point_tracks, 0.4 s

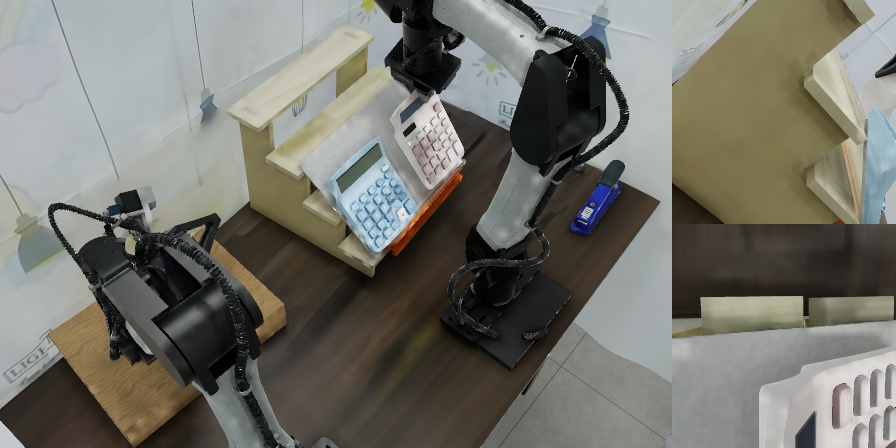R 142 -216 1028, 12 38 92, 79 52 -32, 17. L -188 -2 927, 55 -63 55, 56 -20 -80, 14. Camera 881, 0 -63 -77
0: (422.6, 46.8, 0.917)
1: (412.6, 88.1, 1.034)
2: (431.4, 98.3, 1.022)
10: (152.3, 277.0, 0.862)
11: (214.5, 220.3, 0.914)
12: (205.3, 224.9, 0.941)

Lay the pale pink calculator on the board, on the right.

0: (421.0, 43.2, 0.911)
1: (417.7, 85.8, 1.025)
2: (427.9, 91.3, 1.019)
10: (152.2, 276.9, 0.862)
11: (214.6, 220.3, 0.913)
12: (205.3, 224.9, 0.941)
